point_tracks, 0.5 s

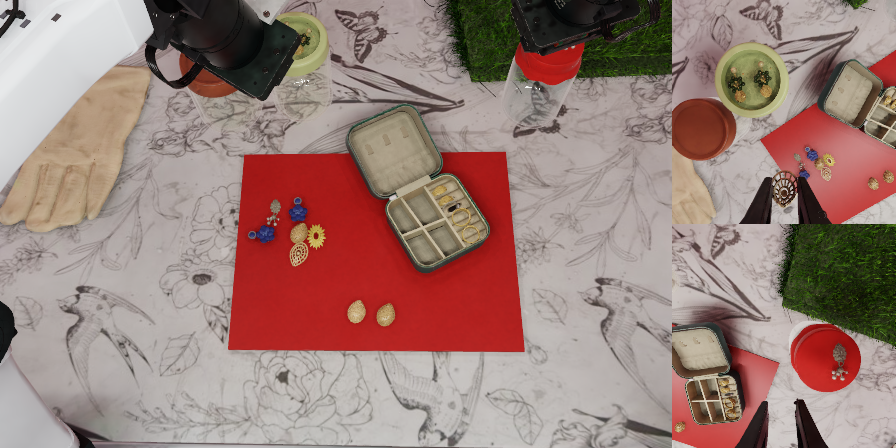R 204 -188 645, -7 11 99, 94 -33 10, 21. L -68 -151 634, 23 8 97, 81 53 -23, 19. Camera 720, -6 -39 -92
0: (594.4, -21.2, 0.526)
1: (520.3, 43.3, 0.643)
2: (557.3, 31.0, 0.647)
10: (216.9, 24.5, 0.517)
11: (282.1, 79.8, 0.629)
12: (251.1, 61.1, 0.638)

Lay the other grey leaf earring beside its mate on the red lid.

0: (448.7, 62.6, 0.562)
1: (411.3, 104.7, 0.681)
2: (449.4, 99.0, 0.681)
10: (161.1, -13.7, 0.577)
11: (223.9, 52.0, 0.689)
12: (195.8, 40.1, 0.697)
